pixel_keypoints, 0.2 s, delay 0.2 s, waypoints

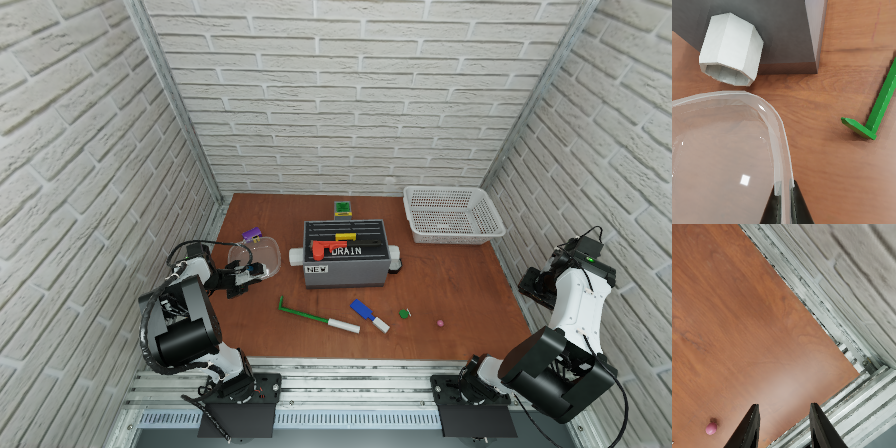R 536 194 740, 20 43 88, 76 50 -42, 36. L -252 176 857, 61 16 78, 23 90 -36, 6. Camera 865, 2 -65 -76

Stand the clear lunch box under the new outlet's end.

R715590500682594503706615498 L397592553431594547430586543
